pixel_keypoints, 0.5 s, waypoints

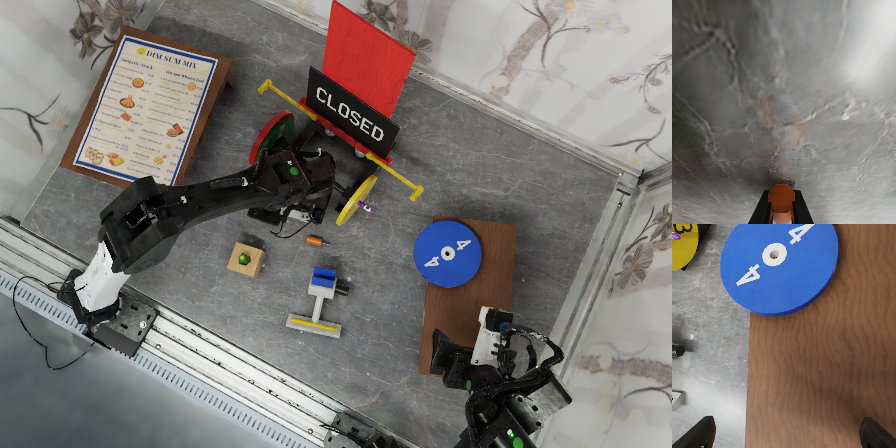R 218 201 847, -9 -44 90, 97 16 18, 88. L -155 -48 1030, -33 7 94, -30 94 -17, 13. Camera 1022, -1 -18 -98

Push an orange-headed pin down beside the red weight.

R650748500595667499655678500 L391376372409424388413411388
